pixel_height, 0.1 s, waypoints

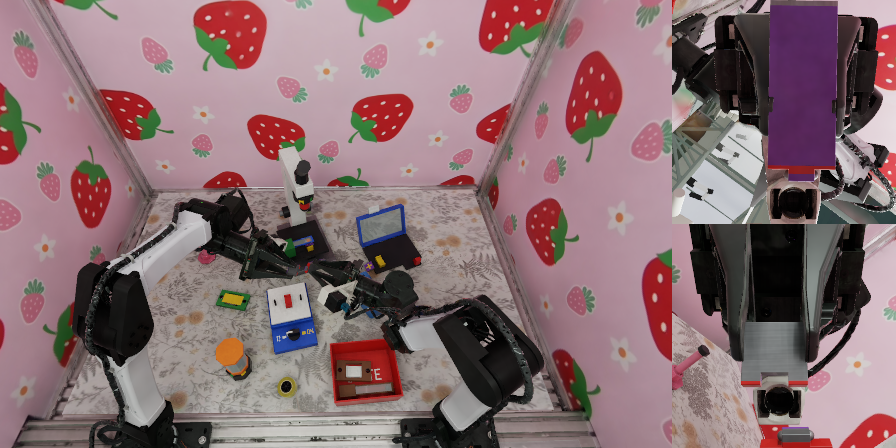R -45 665 429, -91 -14 40, 34 -80 49, 23. L -104 637 410, 92 19 -33, 35 -80 49, 23. Camera 884, 0 77 64, 100 1 0

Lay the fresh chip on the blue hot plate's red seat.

R317270215499499498477 L288268253499501497477
